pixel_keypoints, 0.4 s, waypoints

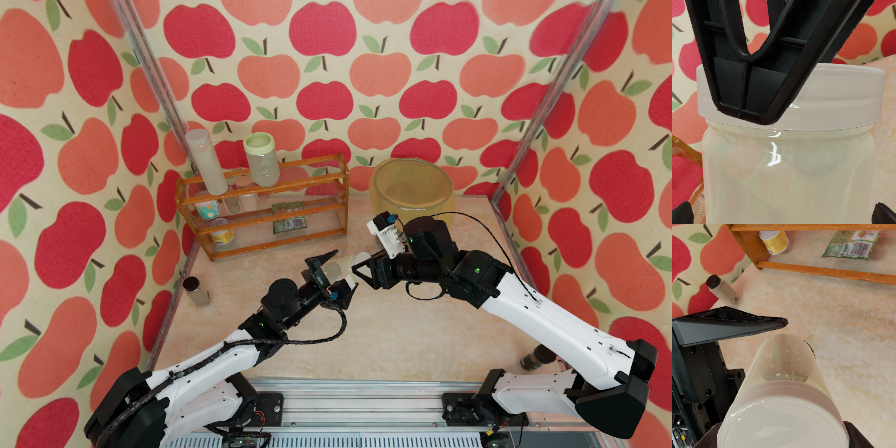R 68 93 679, -71 6 70, 67 -25 70, 63. L 18 113 731, 73 -49 47, 49 86 13, 95. Camera 883, 0 -65 -76

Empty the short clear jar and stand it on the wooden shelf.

R576564501520568509538554493 L470609497520595497496533493
